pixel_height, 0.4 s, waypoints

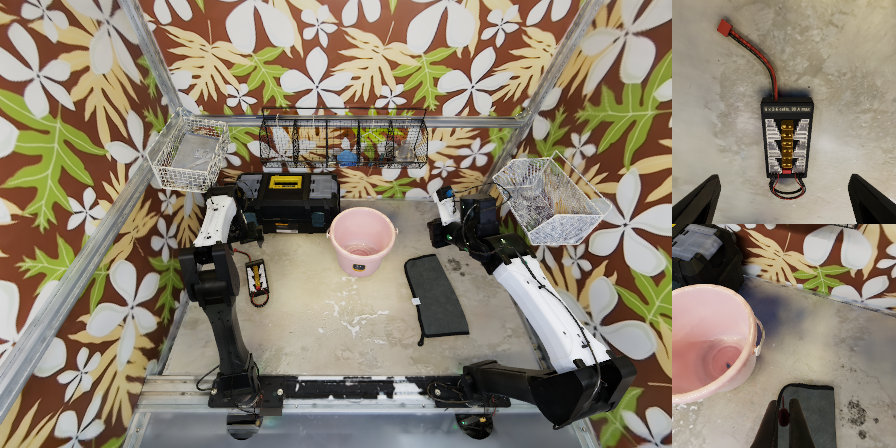R 273 601 484, -22 63 74, 96 -1 29, 6. L -300 768 519, 1 100 -2, 95 0 30, 89. Camera 894, 0 78 63, 100 0 0

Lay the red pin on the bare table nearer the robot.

R381253221497466497495 L246248126500500500499
